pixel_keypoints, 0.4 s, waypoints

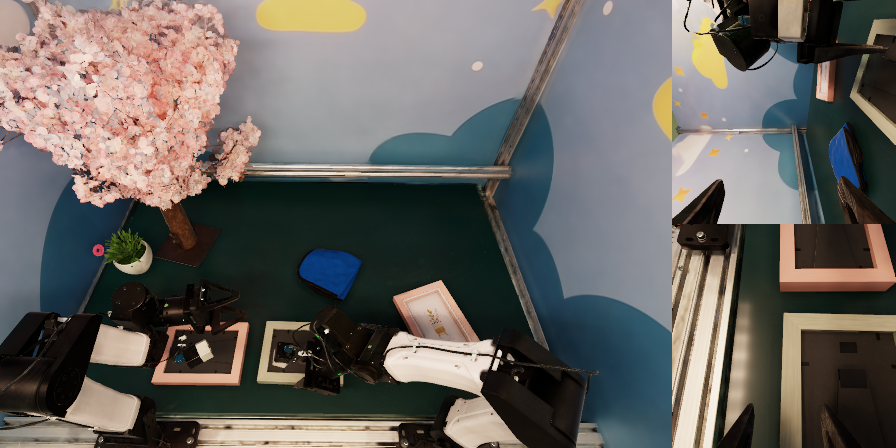R -74 320 778, -67 47 58, 2 -76 64, 48. L -207 170 757, 99 -8 7, 0 65 76, 83. Camera 868, 0 -64 -77

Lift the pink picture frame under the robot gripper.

R532693487488726504499676506 L345637520408645522398609518
